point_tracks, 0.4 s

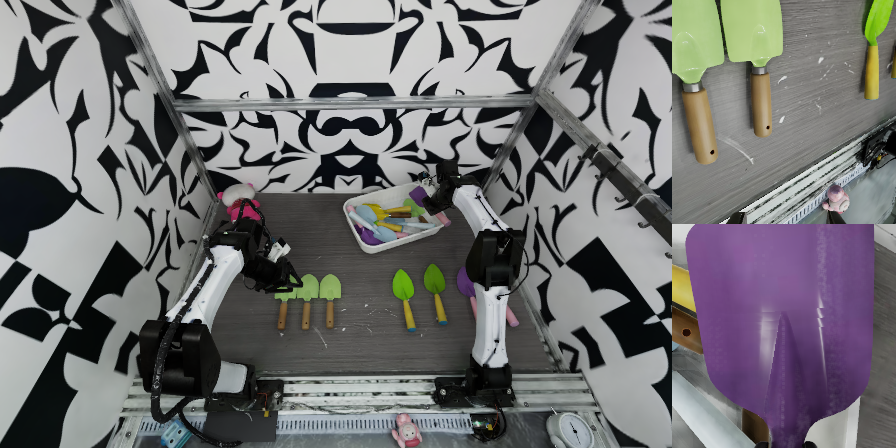R 351 -63 1037, 3 18 98, 89 -45 6, 17. L -115 169 777, 64 49 60, 77 -41 -49, 38. Camera 884, 0 -63 -78
0: (443.3, 197.7, 0.919)
1: (427.5, 209.0, 1.036)
2: (436.4, 204.4, 1.038)
10: (258.9, 268.5, 0.705)
11: (301.5, 282.5, 0.763)
12: (286.7, 288.8, 0.791)

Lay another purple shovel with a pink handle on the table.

0: (449.9, 218.3, 0.827)
1: (431.3, 225.5, 0.944)
2: (436.9, 223.8, 0.946)
10: (258.9, 268.5, 0.705)
11: (301.5, 282.6, 0.763)
12: (286.7, 288.9, 0.791)
